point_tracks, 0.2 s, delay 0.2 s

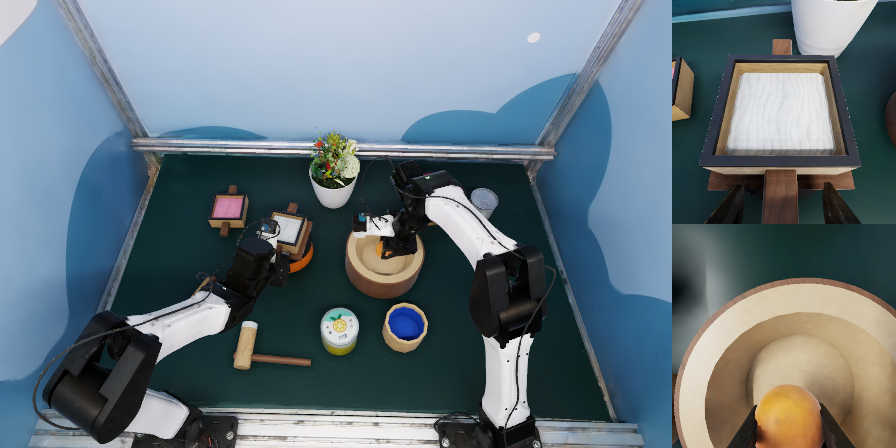R 118 59 926, -34 53 78, 2 -82 57, 36. L -142 71 922, 19 -33 92, 97 20 -13, 51. Camera 901, 1 -56 -83
0: (409.8, 221.8, 0.833)
1: (385.8, 258.8, 0.910)
2: (384.6, 238.8, 0.942)
10: (257.0, 276.7, 0.811)
11: (290.5, 257.0, 0.917)
12: (262.1, 250.7, 0.926)

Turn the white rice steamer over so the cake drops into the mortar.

0: (411.9, 215.9, 0.813)
1: (386.6, 252.2, 0.893)
2: (385.6, 234.3, 0.920)
10: (257.1, 276.7, 0.811)
11: (290.8, 257.1, 0.917)
12: (261.9, 250.6, 0.926)
